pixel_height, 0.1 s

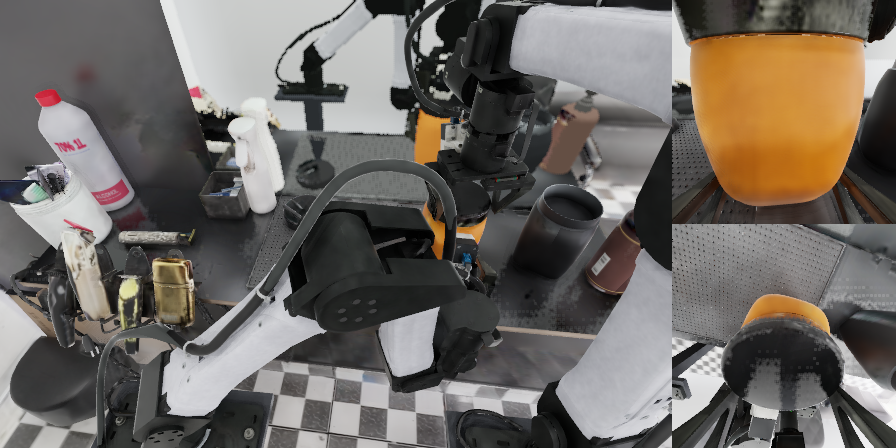R 181 376 384, 0 100 -1, 99 0 14, 89. L 171 488 385, 17 3 99, 99 2 -17, 90. Camera 539, -3 72 69, 100 4 0

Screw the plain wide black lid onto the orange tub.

R462211158499532500490 L446255052500500500494
